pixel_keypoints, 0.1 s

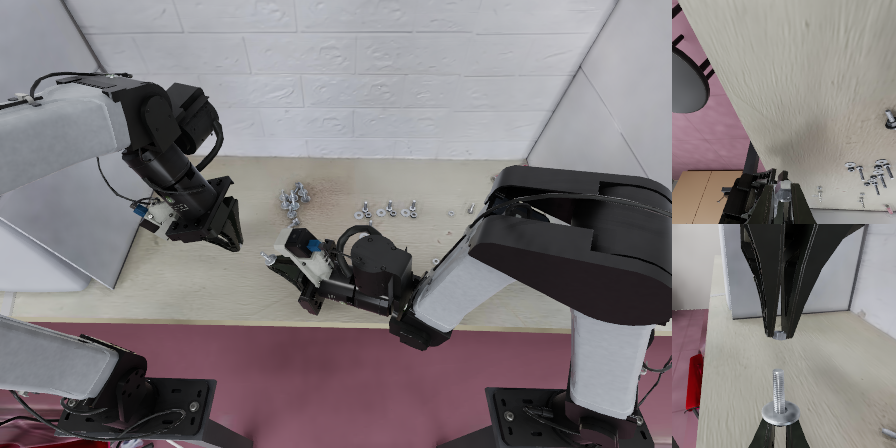R -96 63 557, -92 -21 34, 35 -81 47, 9. L -157 29 540, 36 64 68, 15 -76 63, 12. Camera 569, -1 -60 -80

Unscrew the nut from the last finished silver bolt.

R510592505438570512444555504 L342454539387524537383538552
